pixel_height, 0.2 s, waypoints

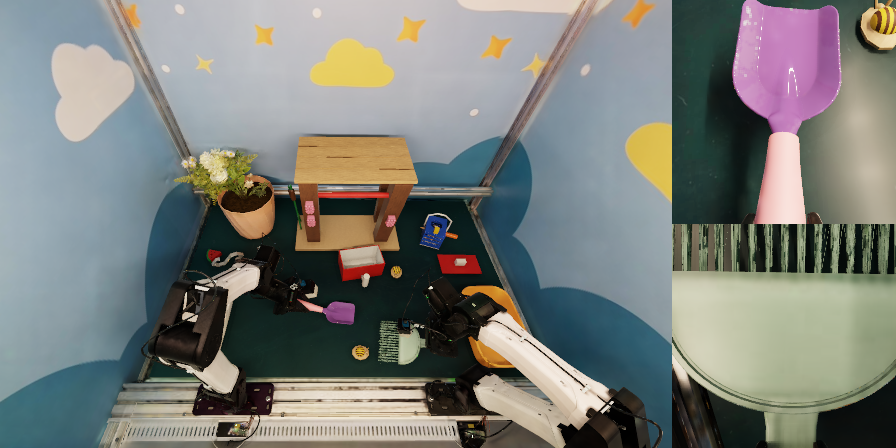R 278 790 231, -12 99 2, 17 0 99, 22. L -72 810 341, 73 67 -11, -11 -4 -99, 22. Camera 884, 2 77 64, 100 -2 0

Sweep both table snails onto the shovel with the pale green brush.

R429342094500500500483 L307306077499501498482
